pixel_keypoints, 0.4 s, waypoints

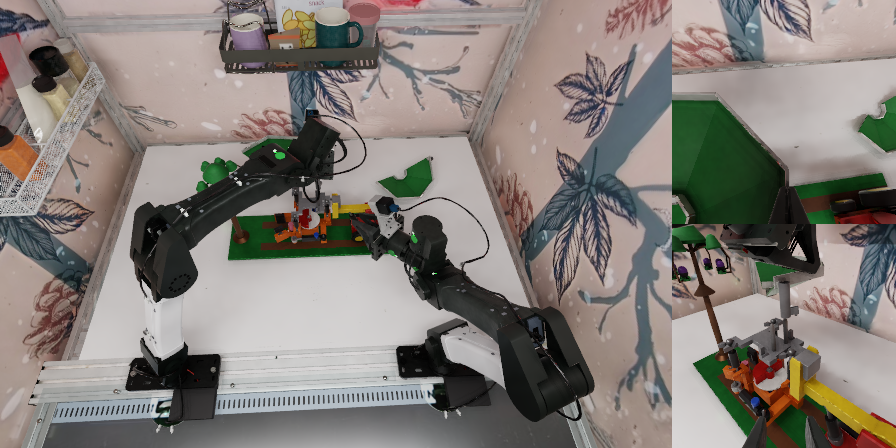R 56 -8 848, -73 -47 49, 67 -60 43, 25. L -48 -157 876, 9 -30 95, 100 6 -8, 2. Camera 893, 0 -55 -83

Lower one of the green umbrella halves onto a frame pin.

R566533500516505498531486502 L473417509484407509478407508
